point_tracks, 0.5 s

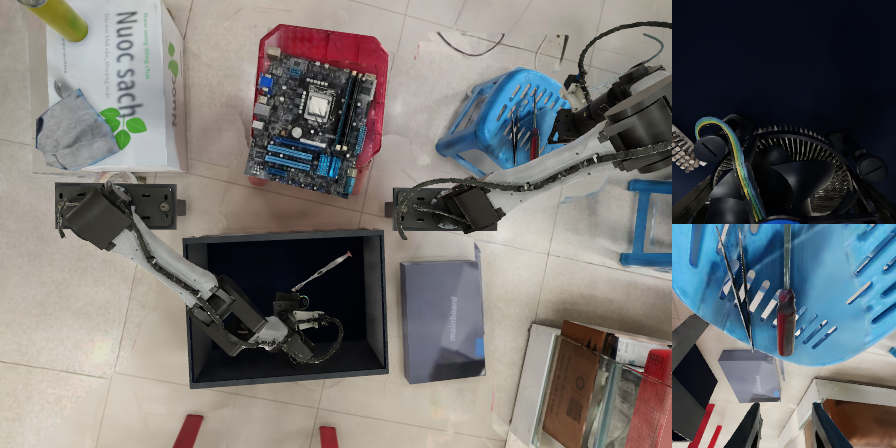R 496 -186 1021, -12 21 97, 99 1 12, 35. L -132 254 1320, 3 -3 100, -2 100 3, 92. Camera 1354, 11 3 -99
0: (595.5, 116.7, 0.905)
1: (548.0, 139.8, 1.018)
2: (571.2, 140.5, 1.024)
10: (283.7, 323.0, 1.201)
11: (289.5, 332.1, 1.322)
12: (290.2, 293.3, 1.319)

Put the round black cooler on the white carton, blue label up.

0: (595.0, 116.8, 0.905)
1: (547.4, 140.1, 1.018)
2: (570.8, 140.9, 1.025)
10: (284.1, 322.8, 1.199)
11: (289.6, 331.8, 1.321)
12: (290.5, 292.8, 1.317)
